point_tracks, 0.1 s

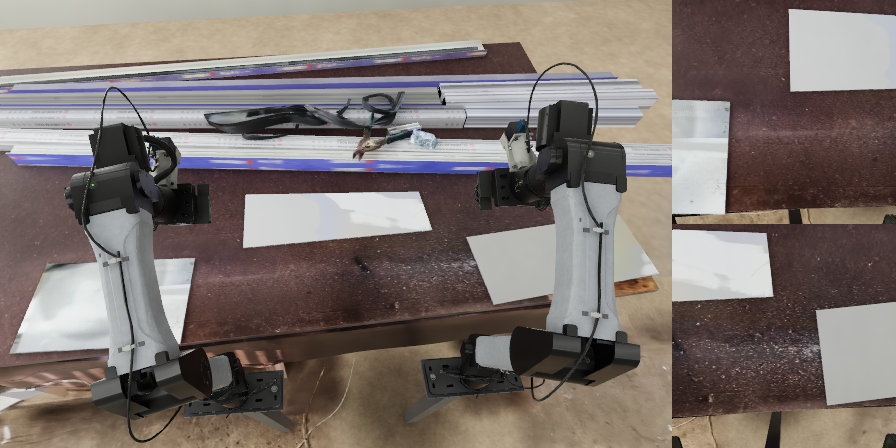R 318 -57 719, -1 8 100, 100 -6 2, 92. L -286 -27 703, -1 5 100, 100 -7 2, 92. Camera 970, -1 -53 -84
0: (536.7, 182.1, 0.599)
1: (473.4, 195.9, 0.718)
2: (531.4, 192.6, 0.720)
10: (152.6, 202.8, 0.583)
11: (213.1, 207.4, 0.704)
12: (152.8, 211.6, 0.702)

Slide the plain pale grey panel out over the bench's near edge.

0: (537.2, 183.4, 0.609)
1: (475.8, 196.1, 0.729)
2: (533.8, 194.5, 0.728)
